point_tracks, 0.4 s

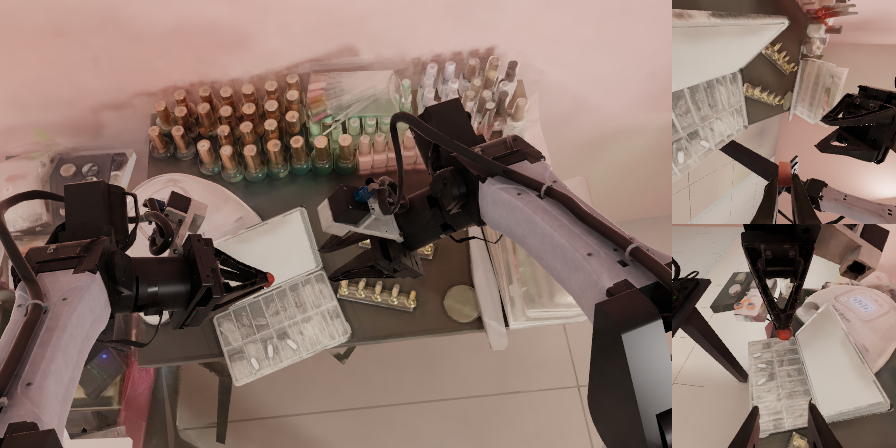R -1 43 728, -84 41 36, -22 -86 46, 31. L -94 66 721, 82 1 57, 47 -58 -66, 8. Camera 823, 0 -45 -89
0: (427.5, 218.0, 0.685)
1: (340.1, 280.9, 0.716)
2: (330.2, 241.4, 0.740)
10: (151.0, 285.6, 0.653)
11: (259.3, 274.8, 0.712)
12: (249.7, 287.6, 0.731)

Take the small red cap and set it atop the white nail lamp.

0: (440.4, 218.2, 0.658)
1: (357.4, 276.4, 0.718)
2: (353.9, 235.8, 0.741)
10: (111.0, 260.8, 0.662)
11: (215.5, 238.0, 0.730)
12: (209.5, 248.3, 0.745)
